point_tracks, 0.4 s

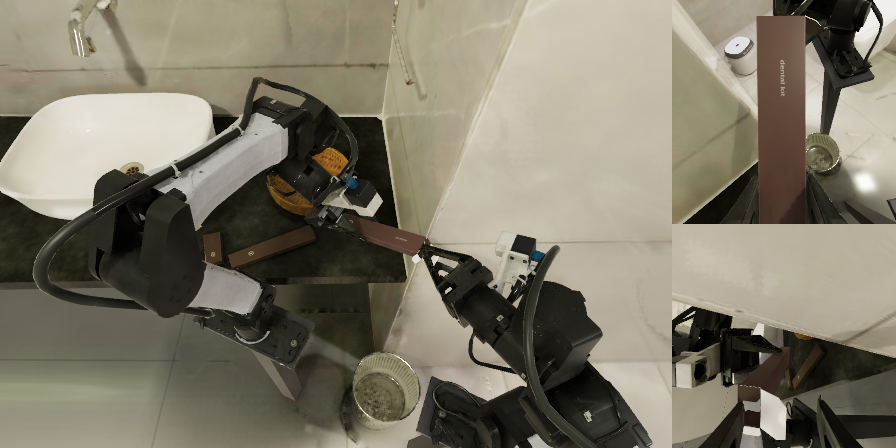R 144 54 544, -49 -57 66, 41 52 75, 50. L 51 7 610, 73 62 28, -56 78 -28, 32. Camera 705, 0 -56 -83
0: (495.0, 319.9, 0.464)
1: (427.4, 249.4, 0.518)
2: (437.3, 270.3, 0.570)
10: (312.7, 181.0, 0.577)
11: (357.9, 240.1, 0.603)
12: (374.4, 216.0, 0.617)

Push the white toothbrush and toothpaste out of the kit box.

0: (495.9, 324.2, 0.466)
1: (429.7, 252.3, 0.519)
2: (438.6, 273.2, 0.571)
10: (312.8, 181.0, 0.576)
11: (360.9, 236.4, 0.604)
12: (372.5, 219.4, 0.614)
